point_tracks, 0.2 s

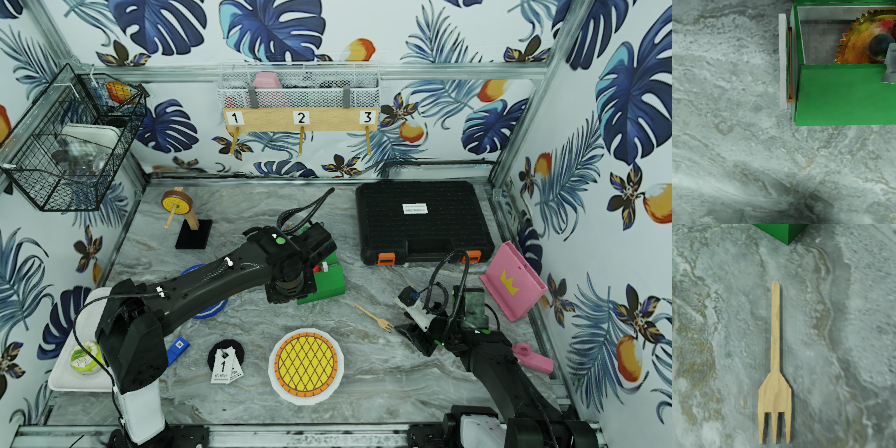R 159 227 877, -59 4 81, 62 -62 48, 40. L -101 152 855, -6 39 92, 97 -20 15, 14. Camera 898, 0 -63 -78
0: (447.7, 332.3, 0.780)
1: (397.9, 332.4, 0.862)
2: (411.6, 313.0, 0.891)
10: (288.5, 277.6, 0.745)
11: (298.7, 290.0, 0.857)
12: (283.9, 293.5, 0.852)

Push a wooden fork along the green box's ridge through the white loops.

0: (444.7, 332.7, 0.787)
1: (395.5, 333.6, 0.869)
2: (409.2, 313.9, 0.899)
10: (288.5, 277.6, 0.745)
11: (298.6, 290.0, 0.857)
12: (283.9, 293.5, 0.852)
